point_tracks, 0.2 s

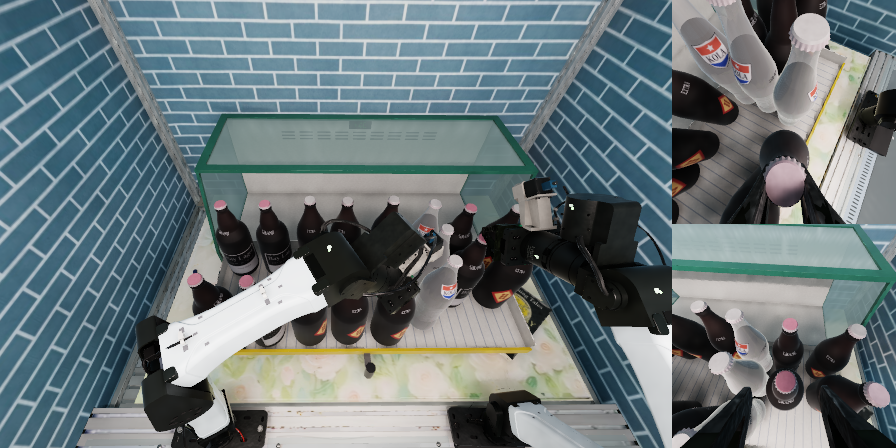R 327 14 560, -10 -27 96, 99 -8 8, 59. L 134 117 558, 55 27 79, 49 67 -56, 25. Camera 798, 1 -65 -76
0: (551.7, 253.1, 0.445)
1: (482.3, 232.7, 0.557)
2: (519.8, 229.3, 0.564)
10: (377.9, 276.1, 0.463)
11: (411.4, 292.6, 0.545)
12: (397.3, 274.7, 0.570)

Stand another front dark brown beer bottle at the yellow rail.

0: (551.6, 253.0, 0.445)
1: (482.1, 232.6, 0.557)
2: (519.9, 229.2, 0.564)
10: (374.5, 283.0, 0.480)
11: (399.0, 296.9, 0.572)
12: (393.1, 289.0, 0.583)
